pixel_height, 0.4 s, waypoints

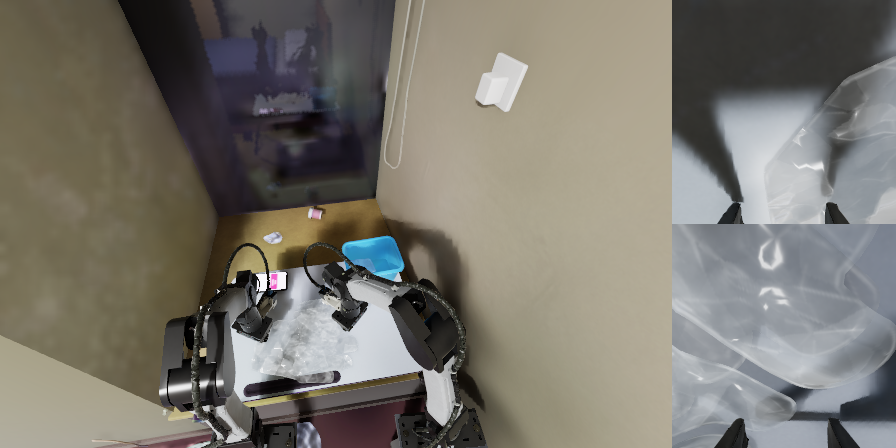R 39 857 348, 1 100 -4, 64 2 77, 45. L -239 859 308, 3 100 -5, 93 -4 -37, 45. Camera 877, 0 75 67, 100 0 0

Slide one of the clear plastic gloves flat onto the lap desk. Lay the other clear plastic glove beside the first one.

R348323006502501502499 L260335006503500500499
